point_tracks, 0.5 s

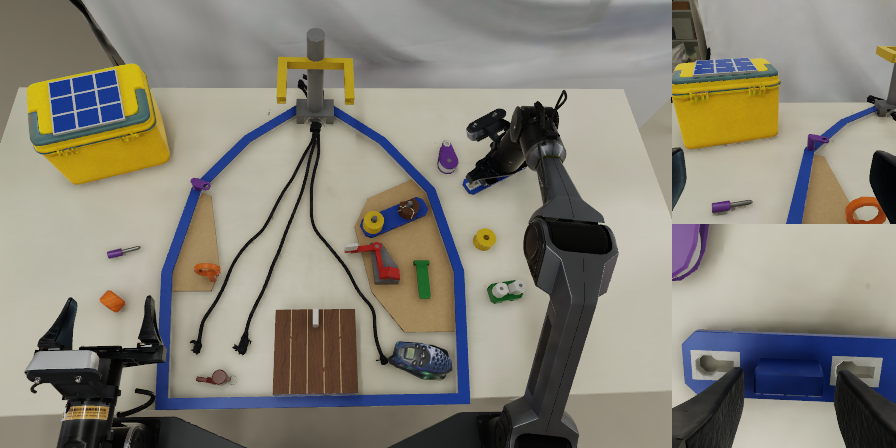R 334 -107 975, 3 28 96, 89 -44 10, 48. L -318 118 652, -6 -86 50, 100 -1 9, 99. Camera 857, 5 -42 -90
0: (513.5, 148.8, 0.860)
1: (480.4, 180.4, 0.972)
2: (508.1, 166.7, 0.978)
10: (93.2, 396.4, 0.592)
11: (154.2, 305.9, 0.658)
12: (66.2, 308.6, 0.647)

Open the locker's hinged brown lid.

0: (513.8, 148.5, 0.861)
1: (481.0, 179.7, 0.973)
2: (509.1, 165.7, 0.979)
